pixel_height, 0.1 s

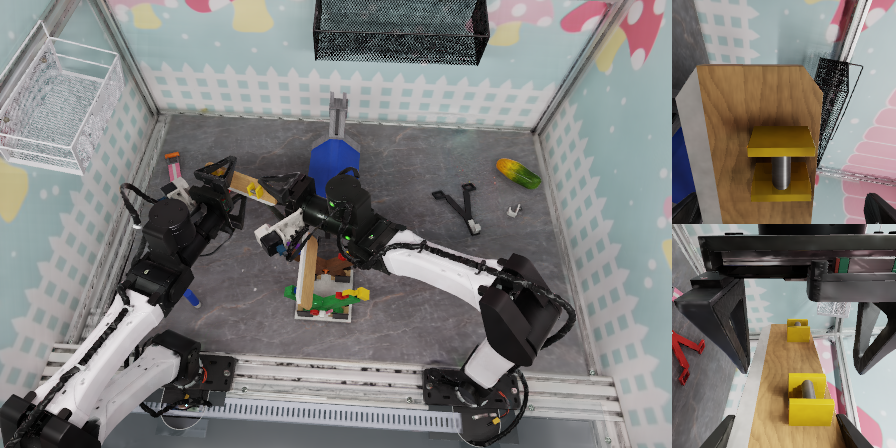R -120 659 440, -88 13 46, -6 -99 16, 56. L -183 653 464, 39 12 91, -5 -99 15, 93. Camera 944, 1 87 49, 100 -1 0

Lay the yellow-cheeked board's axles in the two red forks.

R269190289498503502460 L237182286498500501501
